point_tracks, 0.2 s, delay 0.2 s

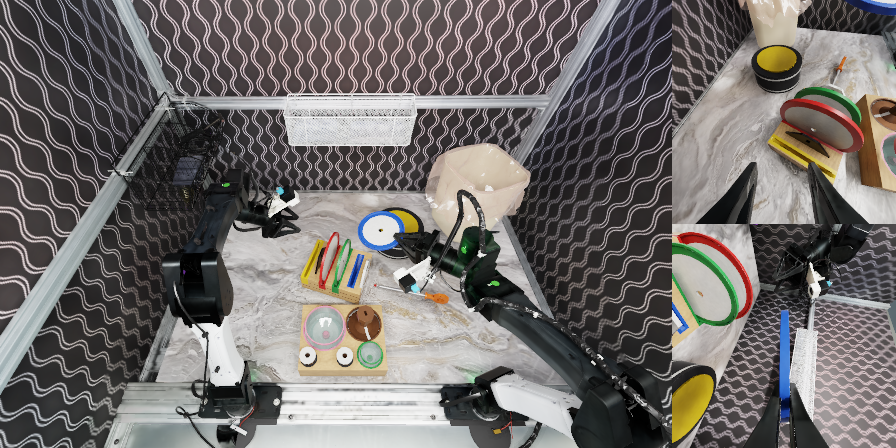R 155 35 736, -79 -37 49, -21 -59 -78, 7. L -118 -1 856, 80 22 56, 23 75 -62, 44. Camera 870, -1 -63 -77
0: (446.7, 259.1, 0.677)
1: (399.4, 241.4, 0.746)
2: (399.0, 235.3, 0.726)
10: (254.6, 213.6, 0.790)
11: (296.2, 232.3, 0.837)
12: (293.0, 215.4, 0.876)

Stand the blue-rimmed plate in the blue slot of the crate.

0: (437.0, 260.0, 0.650)
1: (395.7, 244.3, 0.743)
2: (392.8, 239.8, 0.730)
10: (254.5, 213.6, 0.790)
11: (296.2, 232.4, 0.836)
12: (293.0, 215.3, 0.877)
